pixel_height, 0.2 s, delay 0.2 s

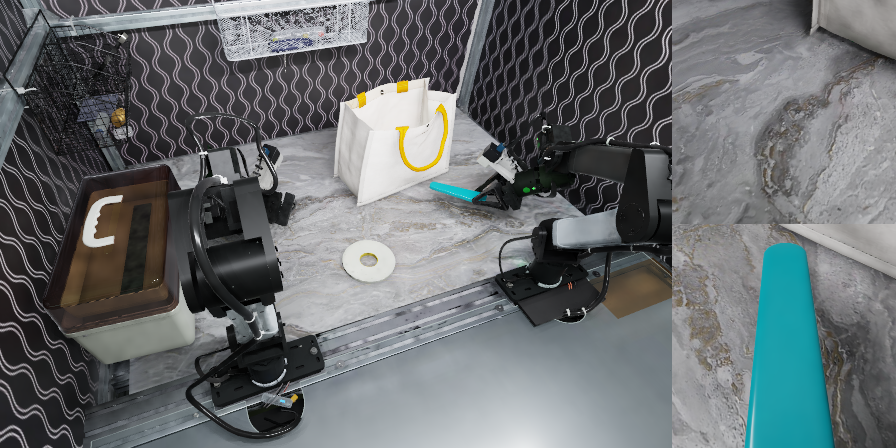R 344 601 682, -70 64 33, 45 3 89, 37. L -138 563 633, 31 57 76, 91 5 -41, 95. Camera 688, 0 72 70, 100 0 0

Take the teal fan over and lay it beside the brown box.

R440191130503451498463 L291199153489550503500
